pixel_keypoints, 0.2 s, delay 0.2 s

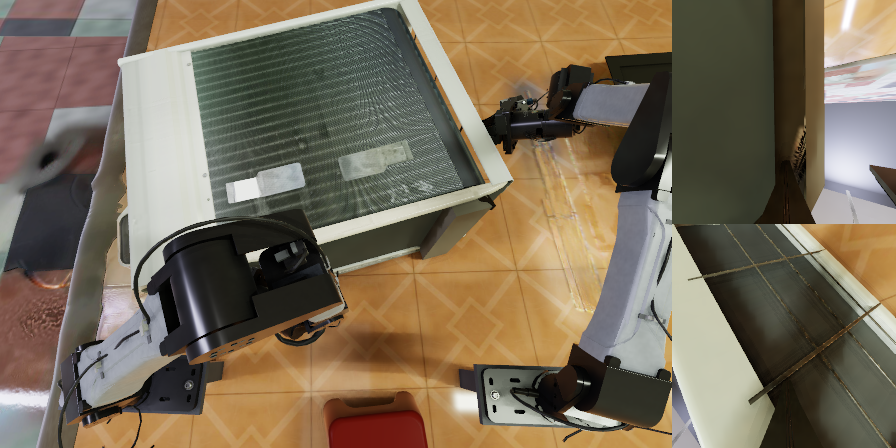R 305 -215 750, -77 -11 62, 37 72 59, 0. L -214 116 623, -83 -20 53, -41 86 -31, 0. Camera 887, -1 -36 -93

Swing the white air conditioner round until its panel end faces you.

R681357484619356479620367480 L410629485360610477367594480
